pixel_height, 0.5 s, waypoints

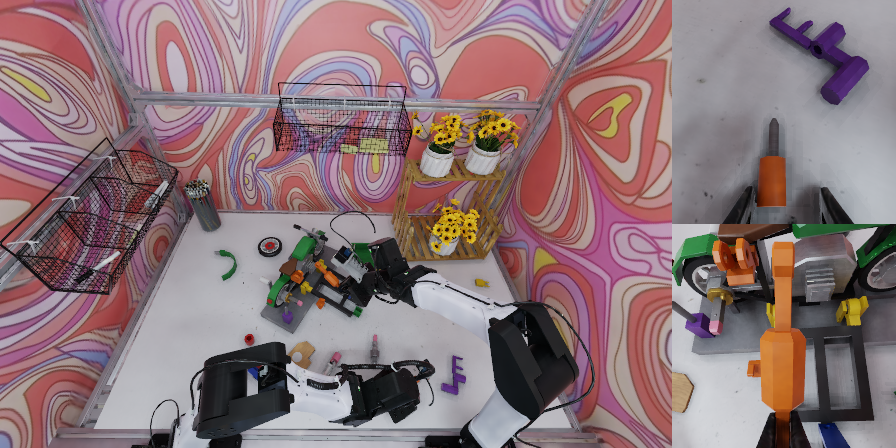R 36 696 438, -67 68 31, 50 9 86, 7. L 204 804 221, 67 67 33, 43 2 -90, 38. Camera 818, 2 72 70, 100 -2 0

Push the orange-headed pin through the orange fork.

R343287121500500500493 L411384014500499497502
